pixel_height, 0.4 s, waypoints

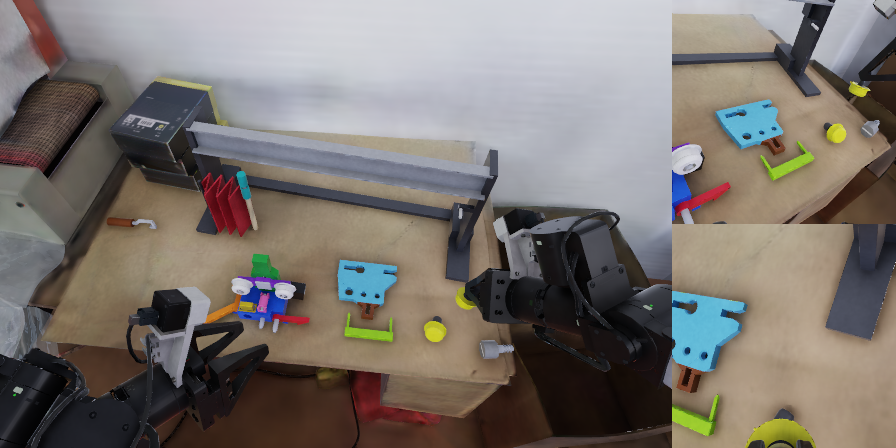R 208 552 277, -35 77 53, 93 34 12, 15. L -109 487 175, 71 30 64, 70 -30 -65, 49. Camera 673, 0 81 58, 100 0 0

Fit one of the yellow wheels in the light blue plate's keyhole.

R415280218466498562485 L266329236525515456498
